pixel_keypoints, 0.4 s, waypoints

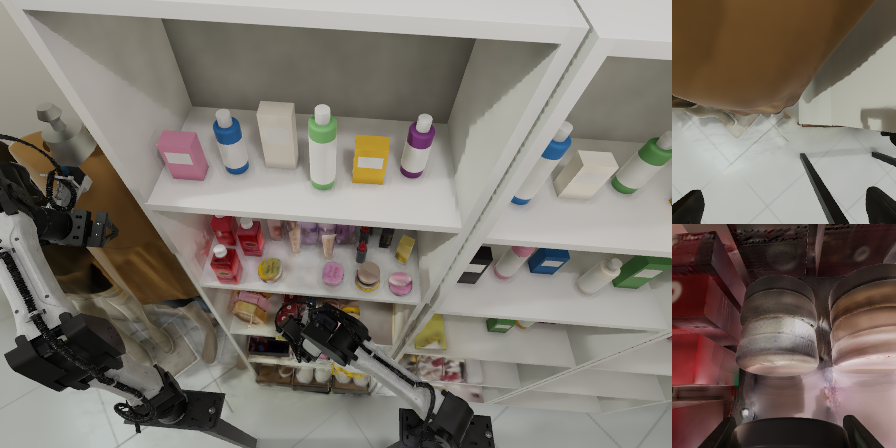R -93 338 1280, -1 -15 99, 99 13 3, 61. L -508 13 769, 4 11 99, 100 7 -5, 94. Camera 1315, 2 -57 -82

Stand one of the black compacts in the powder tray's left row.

R471668507463641505483643505 L210500500
